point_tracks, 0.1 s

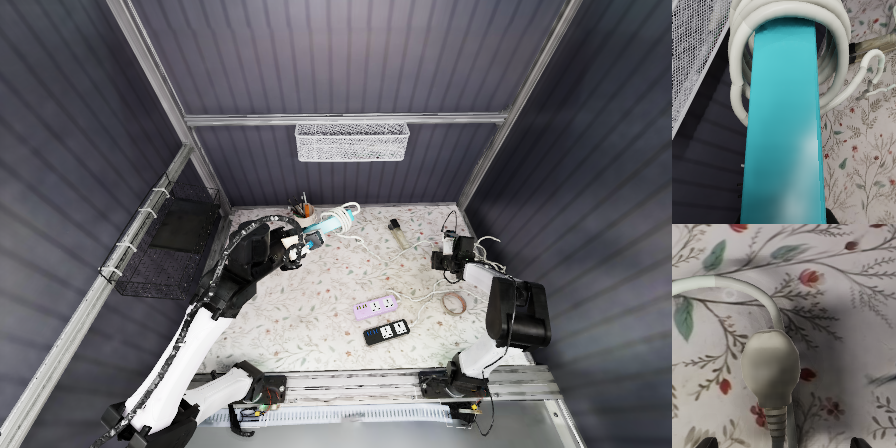R 416 139 984, 5 1 100, 100 5 -5, 62. L -82 31 638, 52 -36 78, 39 91 16, 30. Camera 912, -1 -63 -78
0: (453.5, 263.5, 0.864)
1: (430.3, 258.3, 0.986)
2: (451.2, 259.6, 0.982)
10: (270.5, 257.4, 0.544)
11: (308.1, 244.5, 0.642)
12: (300.1, 227.1, 0.634)

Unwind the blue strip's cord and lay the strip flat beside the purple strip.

0: (457.2, 273.2, 0.790)
1: (427.1, 263.0, 0.908)
2: (454.0, 263.1, 0.910)
10: (270.5, 257.4, 0.544)
11: (305.7, 239.3, 0.639)
12: (302.5, 232.4, 0.636)
